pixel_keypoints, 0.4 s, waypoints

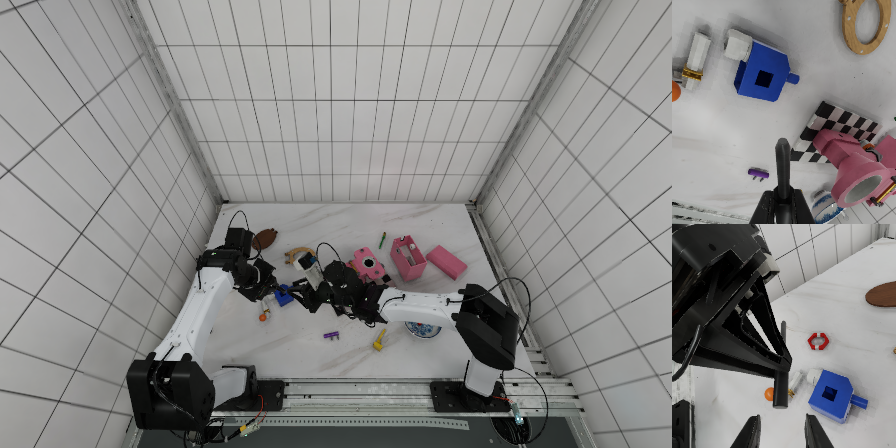R -118 181 765, -88 1 47, 42 -43 80, 29. L -180 179 787, 36 39 85, 48 -86 19, 11. Camera 882, 0 -64 -76

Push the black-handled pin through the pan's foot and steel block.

R495603500455603504462589495 L411576492439582494436591498
